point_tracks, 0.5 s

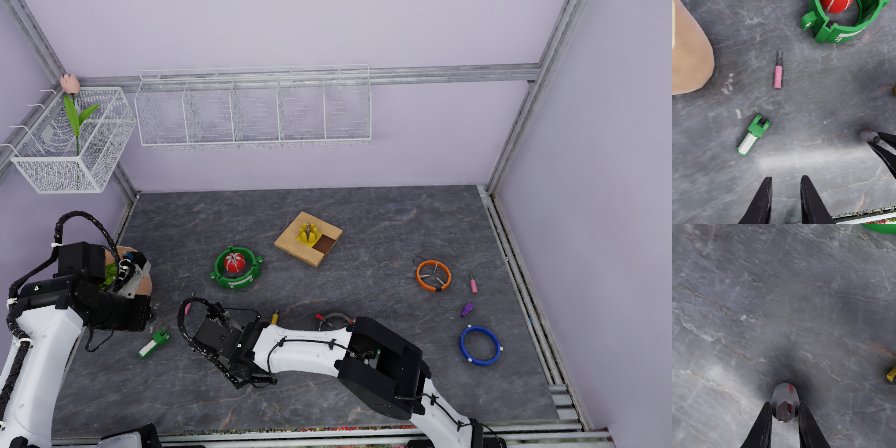R -220 287 864, -30 25 92, 79 -48 38, 20. L -387 189 778, 11 33 94, 99 1 -12, 22. Camera 888, -1 -63 -78
0: (243.0, 353.7, 0.754)
1: (231.3, 355.7, 0.856)
2: (247.0, 345.0, 0.872)
10: (107.2, 309.4, 0.665)
11: (156.2, 316.6, 0.775)
12: (137.2, 315.8, 0.780)

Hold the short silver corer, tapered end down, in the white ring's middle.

0: (279.6, 292.4, 0.747)
1: (249.3, 279.6, 0.836)
2: (257.6, 279.5, 0.848)
10: (149.5, 260.8, 0.722)
11: (213.4, 259.9, 0.801)
12: (198.7, 283.3, 0.815)
